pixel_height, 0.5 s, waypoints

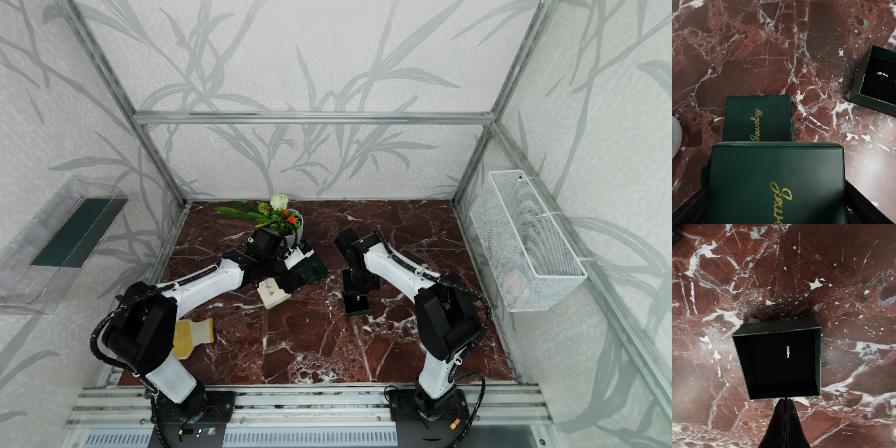R 73 818 398, 0 100 3, 100 0 5, 1. L -114 799 463, 52 77 36, 52 5 -85, 85. Camera 905, 0 77 63, 100 0 0

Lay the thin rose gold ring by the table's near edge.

R367329084497490552499 L299271106500500500497
